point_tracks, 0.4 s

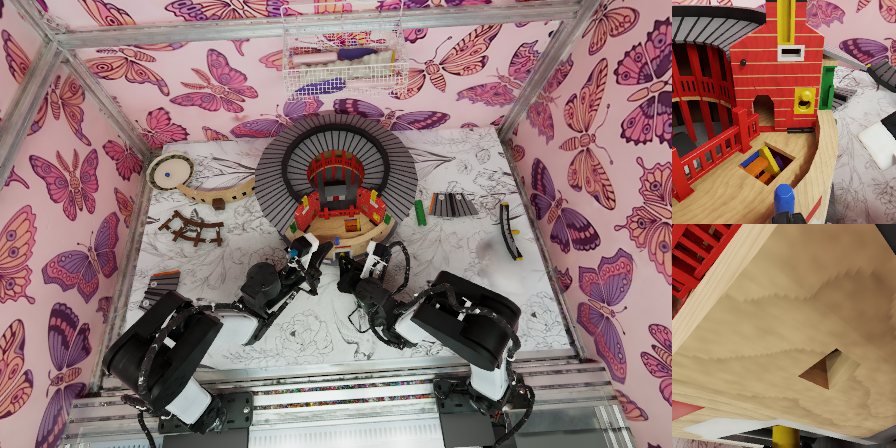R 22 94 867, -43 -59 68, 71 24 66, 11. L -18 53 781, 74 -57 36, 68 65 -35, 0. Camera 869, -1 -44 -90
0: (367.6, 294.6, 0.785)
1: (340.1, 259.4, 0.856)
2: (348.6, 261.4, 0.877)
10: (287.3, 279.5, 0.737)
11: (331.0, 249.7, 0.778)
12: (325.2, 243.9, 0.785)

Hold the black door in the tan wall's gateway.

0: (367.5, 294.6, 0.786)
1: (341.6, 259.7, 0.860)
2: (347.0, 261.0, 0.873)
10: (290.4, 273.3, 0.726)
11: (333.5, 246.6, 0.781)
12: (327.7, 240.9, 0.788)
